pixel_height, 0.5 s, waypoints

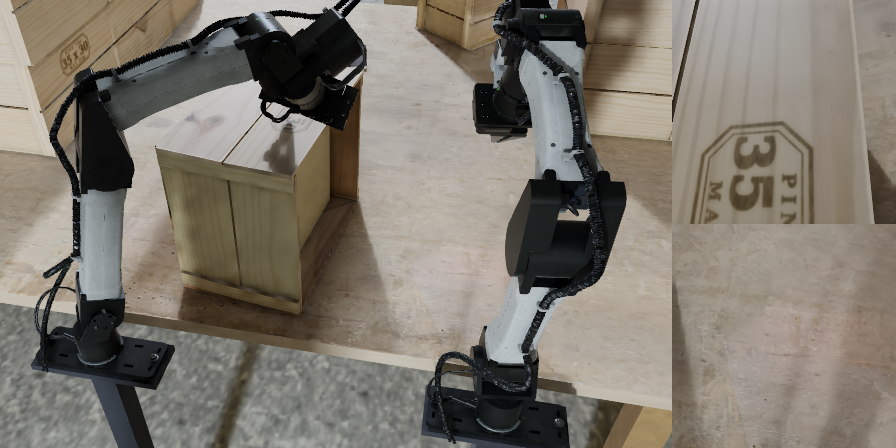R 244 528 836, -1 87 49, 100 2 -2, 3. L -35 525 935, 9 61 79, 93 24 -29, 93. Camera 855, 0 64 76, 100 0 0

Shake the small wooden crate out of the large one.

R451117343507490500499 L310101332484503483501
